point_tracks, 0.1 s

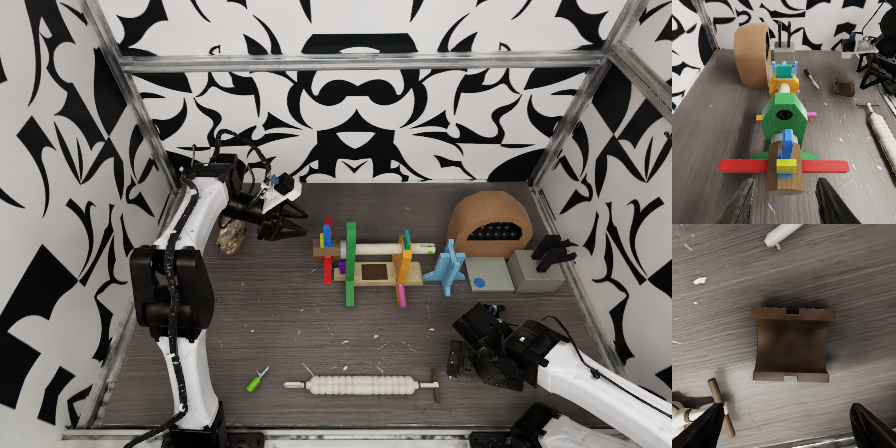R 292 302 801, 5 43 90, 97 18 -14, 89. L -74 -2 834, 91 26 34, 1 78 -63, 43. Camera 882, 0 -63 -78
0: (494.1, 362.0, 0.693)
1: (449.1, 362.3, 0.808)
2: (502.6, 374.2, 0.793)
10: (247.8, 208.0, 0.793)
11: (301.3, 234.5, 0.814)
12: (302.6, 212.1, 0.853)

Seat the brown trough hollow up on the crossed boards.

0: (496.1, 365.0, 0.694)
1: (451.9, 363.9, 0.811)
2: (506.1, 377.0, 0.793)
10: (247.7, 208.0, 0.793)
11: (301.3, 234.6, 0.813)
12: (302.6, 212.0, 0.854)
